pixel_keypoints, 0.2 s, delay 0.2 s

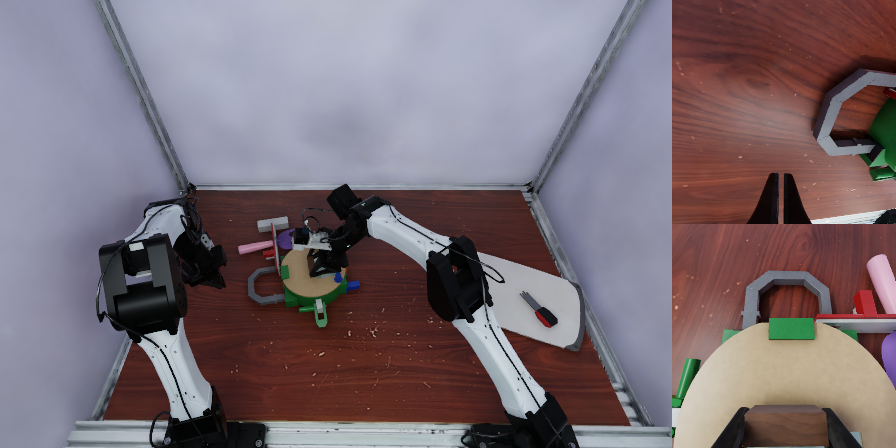R -60 105 954, -67 59 46, -19 -73 66, 46. L -284 146 920, 27 66 70, 90 -42 5, 5. Camera 862, -2 -66 -75

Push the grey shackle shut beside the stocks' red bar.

R508522502477567518476557486 L360544500389586500382591500
